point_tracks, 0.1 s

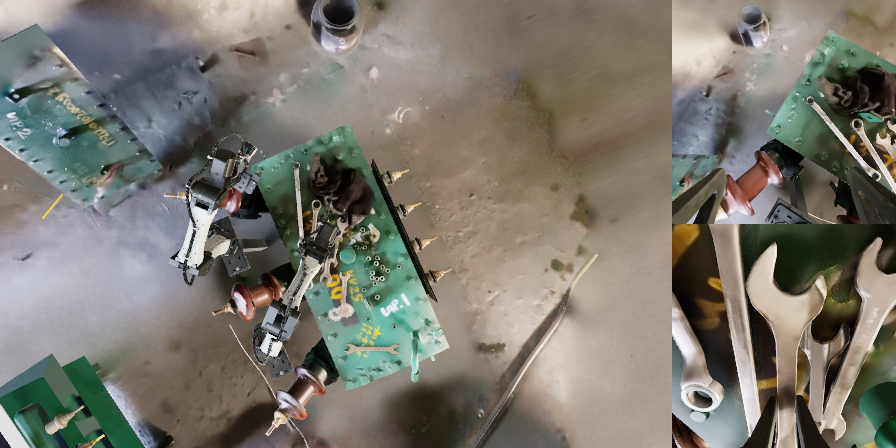R -52 77 1964, 3 -7 100, 99 11 -3, 14. L -281 -179 1692, 31 -39 87, 82 57 -4, 94. Camera 2001, -3 -4 -100
0: (319.5, 249.0, 1.844)
1: (316.9, 244.6, 1.964)
2: (326.3, 245.6, 1.964)
10: (227.2, 178.9, 1.588)
11: (260.8, 177.0, 1.689)
12: (231.1, 156.3, 1.694)

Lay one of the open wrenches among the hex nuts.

0: (326.6, 258.6, 1.762)
1: (325.6, 252.8, 1.882)
2: (331.3, 253.4, 1.881)
10: (227.1, 178.9, 1.588)
11: (260.7, 177.0, 1.689)
12: (231.0, 156.3, 1.694)
